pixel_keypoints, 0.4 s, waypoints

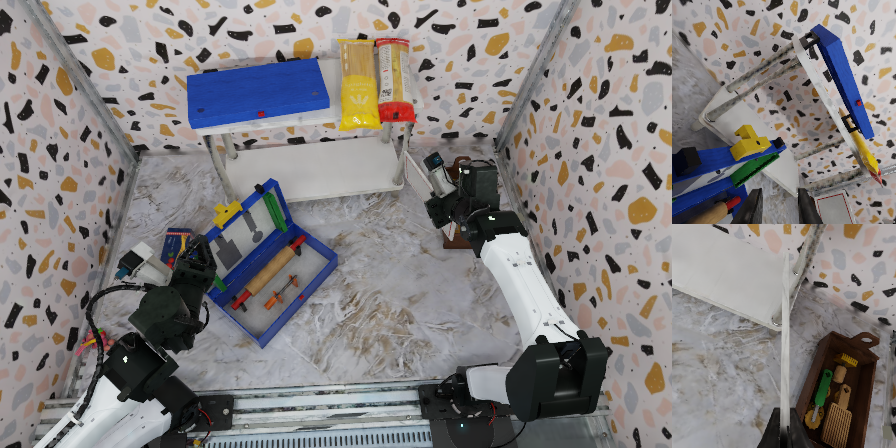R 221 -65 887, -19 -30 93, 88 -48 3, 5. L -257 38 747, 0 -80 60, 52 -52 -68, 24. Camera 949, 0 -53 -85

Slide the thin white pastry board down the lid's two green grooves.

R629468483592455480598451484 L378628512395529499392547511
